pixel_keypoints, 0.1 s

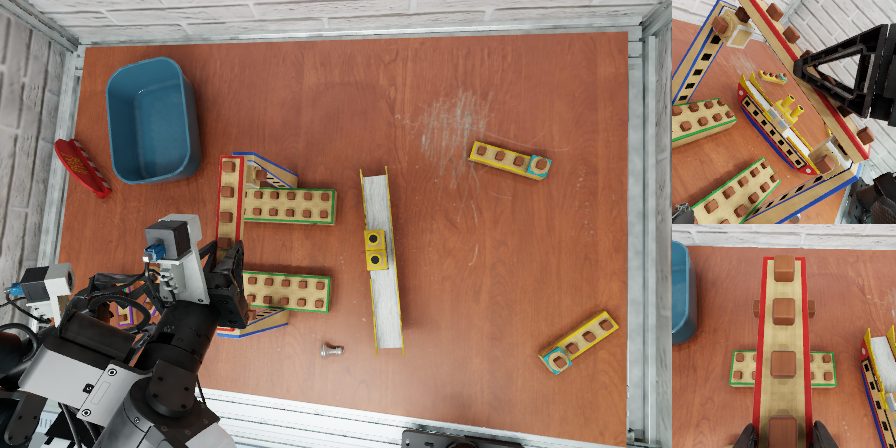R -141 34 472, 15 -69 71, 99 4 -16, 31. L -259 109 512, 89 -44 11, 36 53 -77, 93. Camera 696, -17 -10 -98

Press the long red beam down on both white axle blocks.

R348664502383540502398541513 L228681500311667496314578503
